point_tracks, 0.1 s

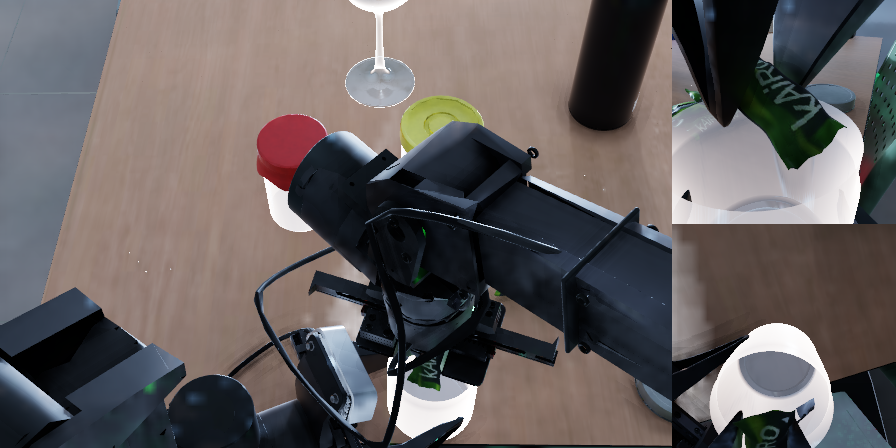R 72 94 671, 12 40 91, 93 29 -25, 21. L 73 133 726, 92 -33 22, 39 74 -55, 69. Camera 705, -5 -58 -81
0: (428.9, 296.9, 0.562)
1: (406.8, 340.9, 0.676)
2: (459.0, 358.5, 0.666)
10: (287.7, 444.3, 0.700)
11: (450.8, 436.0, 0.702)
12: (401.8, 343.4, 0.751)

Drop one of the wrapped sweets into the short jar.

0: (429.3, 297.0, 0.562)
1: (409.9, 341.8, 0.675)
2: (456.8, 357.6, 0.666)
10: (287.7, 444.3, 0.700)
11: (439.0, 413.7, 0.713)
12: (412.5, 363.6, 0.739)
